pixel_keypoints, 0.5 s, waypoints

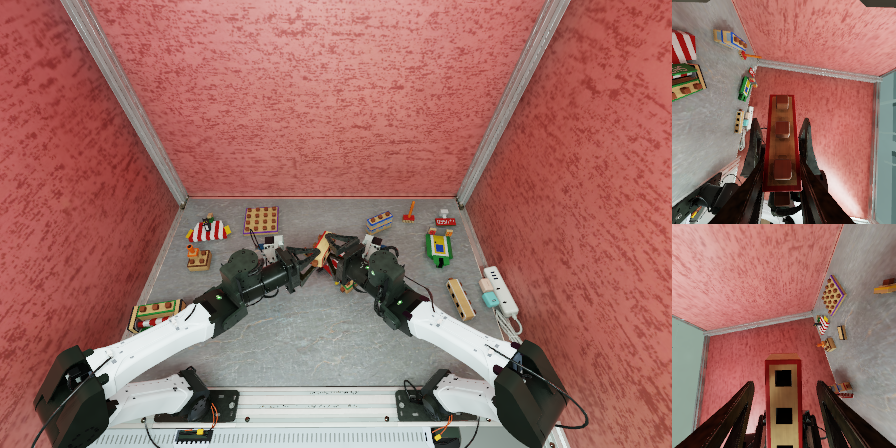R -17 57 754, -69 -50 52, -6 75 65, 65. L -50 81 723, 83 -35 44, 3 -75 -66, 31. Camera 893, 1 -63 -77

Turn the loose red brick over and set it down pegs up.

R549580474514518490517555498 L434581500479541506480556494
